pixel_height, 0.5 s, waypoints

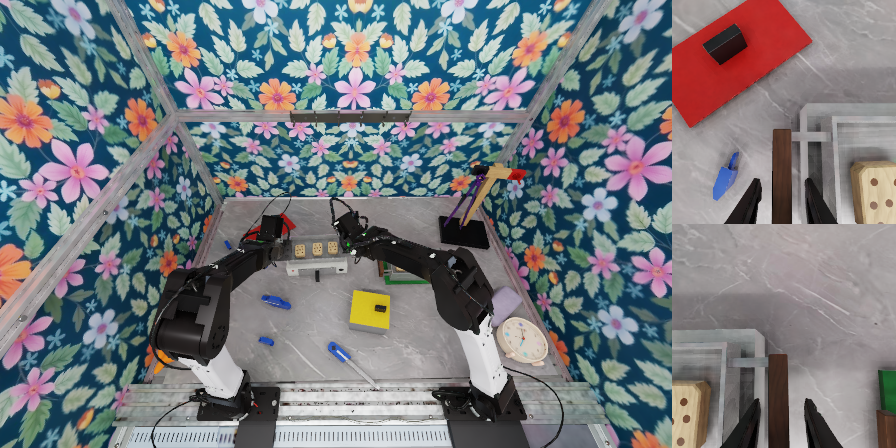R 59 724 492, -3 82 57, 100 1 5, 31. L -194 725 474, -3 82 57, 100 0 4, 33. Camera 804, 0 77 63, 100 0 0

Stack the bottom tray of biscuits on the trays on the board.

R352246078500500500495 L280250079500500500494
